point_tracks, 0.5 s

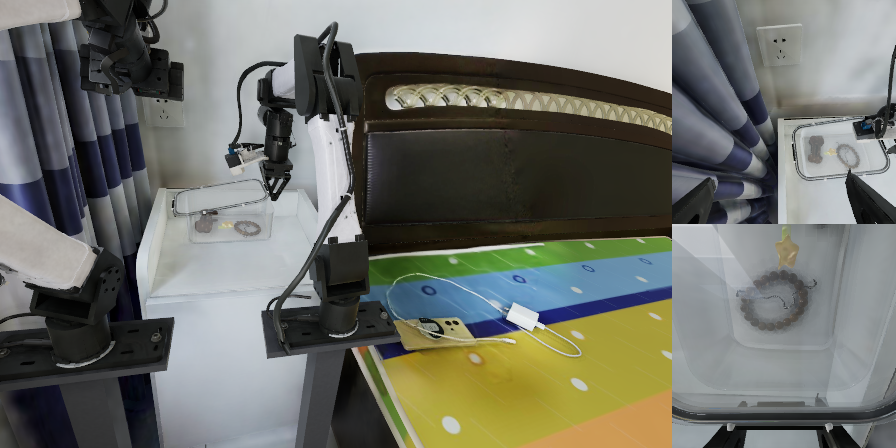R -158 -79 855, -19 89 42, -34 -46 82, 45. L -329 -223 586, -32 9 94, 95 0 32, 92. Camera 431, 14 -89 -44
0: (277.6, 144.5, 0.805)
1: (274.7, 197.5, 0.829)
2: (269.6, 187.4, 0.882)
10: (123.8, 53.5, 0.473)
11: (178.1, 96.6, 0.604)
12: (103.7, 88.5, 0.568)

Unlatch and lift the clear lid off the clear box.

0: (293.6, 145.3, 0.819)
1: (265.2, 186.9, 0.831)
2: (263.8, 183.9, 0.848)
10: (123.8, 53.4, 0.473)
11: (178.1, 96.6, 0.604)
12: (103.7, 88.4, 0.568)
